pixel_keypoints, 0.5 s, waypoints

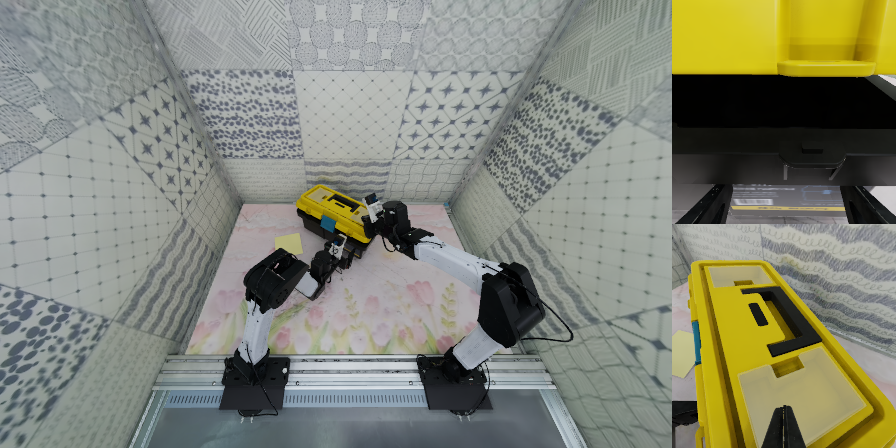R 109 -19 777, -46 -28 84, 85 -41 33, 0. L 41 91 853, 54 -54 64, 84 43 -34, 79. Camera 802, 1 -63 -78

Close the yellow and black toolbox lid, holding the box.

R548514509526504513530501513 L494561500521541497499523502
